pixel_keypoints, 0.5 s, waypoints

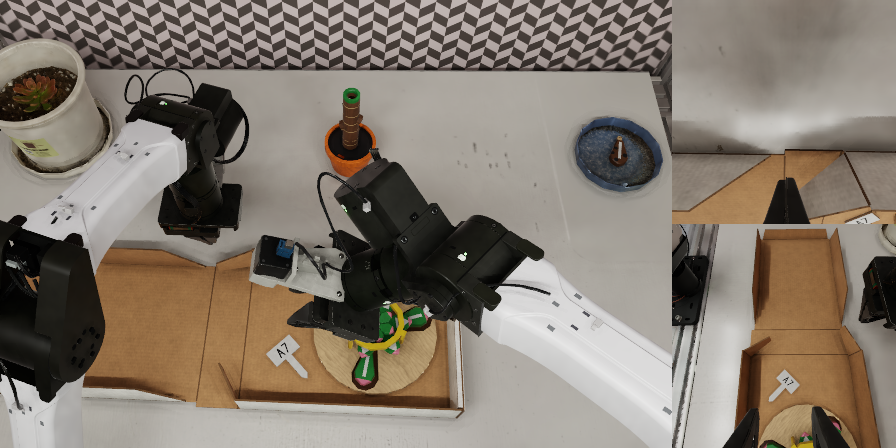R -39 87 676, -69 30 65, 5 -88 47, 35. L -177 17 880, -1 50 87, 100 4 -1, 0. Camera 851, 0 -46 -89

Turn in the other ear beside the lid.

R545578500463652501467587498 L376506485399565489385564489
